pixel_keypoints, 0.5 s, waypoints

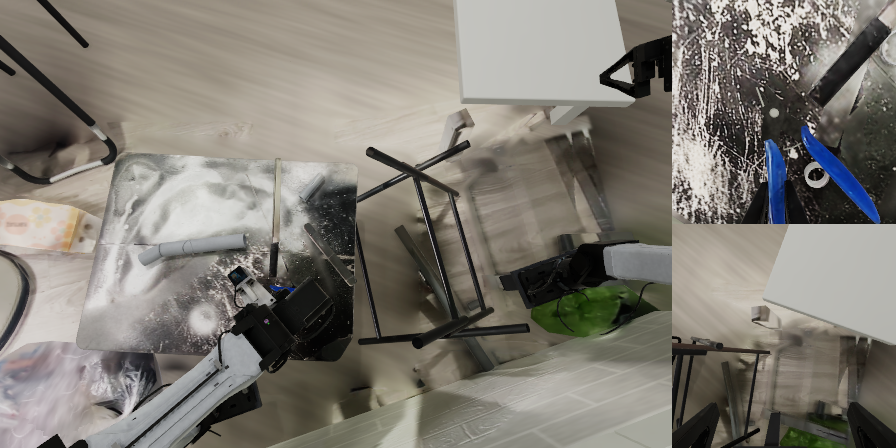R 448 -231 496, -16 -23 96, 95 -30 8, 95. L -124 175 687, -17 4 98, 76 -63 16, 13. Camera 749, 0 -23 -97

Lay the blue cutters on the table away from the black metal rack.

L420692484427657485418671486
